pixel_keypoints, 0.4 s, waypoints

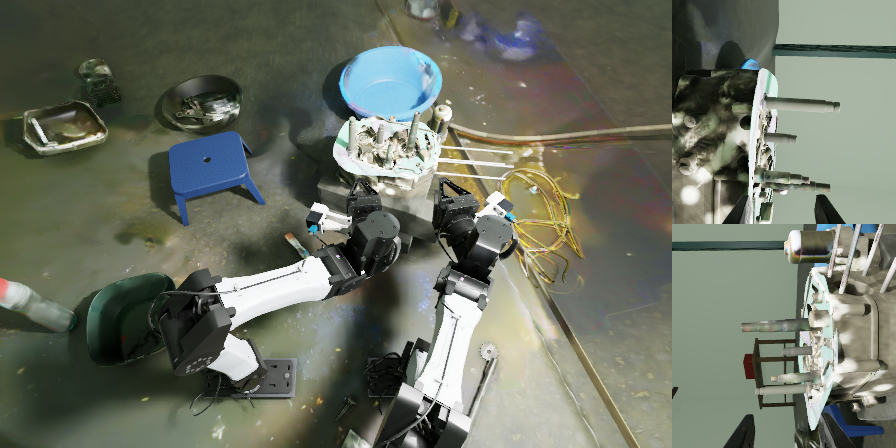R 221 -74 742, -19 -81 55, 3 56 83, 39. L 52 -74 759, -6 -79 61, -4 -61 -79, 40. Camera 915, -2 -53 -85

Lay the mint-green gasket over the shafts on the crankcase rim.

R626521511607436511600466516 L530520510524438508524469513
